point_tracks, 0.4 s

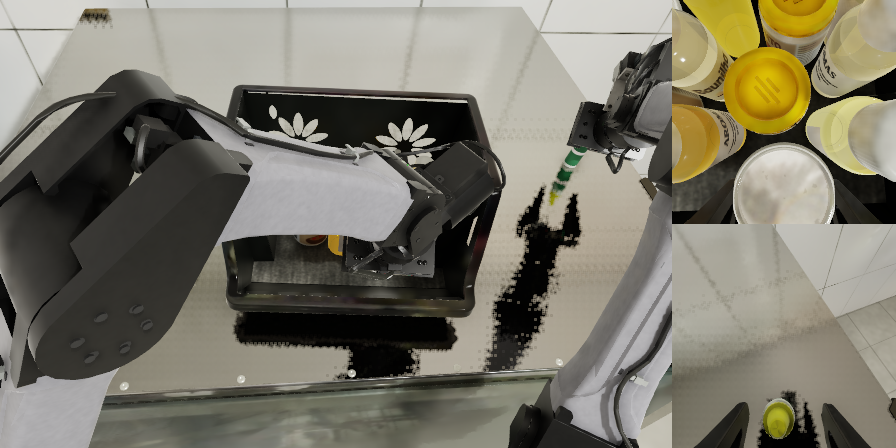R 428 -149 784, 20 -13 97, 95 27 -15, 52. L 63 39 641, -2 18 98, 100 7 1, 64. Camera 556, 5 -64 -76
0: (622.6, 129.3, 0.667)
1: (571.7, 128.9, 0.790)
2: (616.8, 139.6, 0.779)
10: (395.4, 240.4, 0.523)
11: (413.5, 255.2, 0.641)
12: (351.5, 250.7, 0.640)

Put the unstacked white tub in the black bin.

0: (621.8, 129.0, 0.668)
1: (570.4, 128.3, 0.790)
2: (615.8, 138.8, 0.780)
10: (394.4, 242.1, 0.525)
11: (397.2, 256.2, 0.643)
12: (365.7, 253.9, 0.643)
